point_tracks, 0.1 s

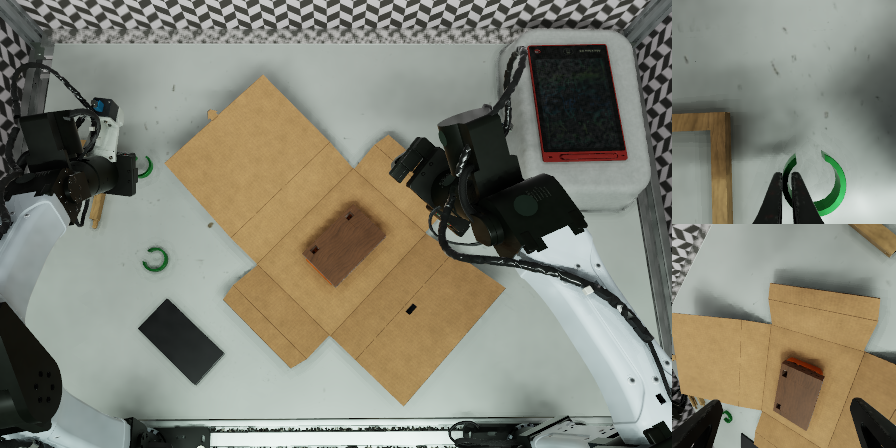R 123 -60 712, -27 -19 94, 74 59 33, 91. L -360 -102 846, 6 -26 96, 99 12 -3, 6. Camera 851, 1 -25 -97
0: (463.4, 193.8, 0.599)
1: (394.2, 158.7, 0.694)
2: (446.1, 206.2, 0.730)
10: (89.7, 176.3, 0.731)
11: (135.1, 165.7, 0.846)
12: (120.3, 163.9, 0.847)

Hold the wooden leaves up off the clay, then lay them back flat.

0: (424.7, 200.8, 0.610)
1: (372.2, 175.3, 0.722)
2: (425.7, 226.0, 0.737)
10: (84.7, 171.3, 0.716)
11: (129.5, 158.4, 0.830)
12: (117.9, 157.1, 0.831)
